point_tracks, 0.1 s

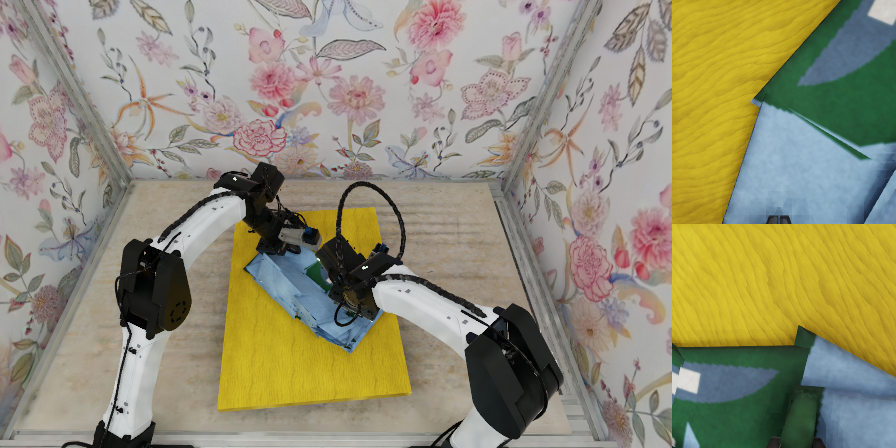R 42 161 872, -1 27 96, 88 46 -12, 13. L -96 63 960, 48 54 69, -31 84 -44, 0. Camera 877, 0 -64 -77
0: (358.8, 292.6, 0.757)
1: (348.5, 294.7, 0.874)
2: (361.8, 302.0, 0.871)
10: (265.6, 223.2, 0.877)
11: (294.2, 254.1, 0.956)
12: (297.3, 246.7, 0.965)

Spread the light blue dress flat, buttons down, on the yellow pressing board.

0: (358.4, 292.7, 0.756)
1: (349.9, 295.8, 0.873)
2: (359.8, 301.1, 0.871)
10: (264.9, 222.9, 0.878)
11: (293.5, 254.0, 0.956)
12: (296.5, 246.7, 0.965)
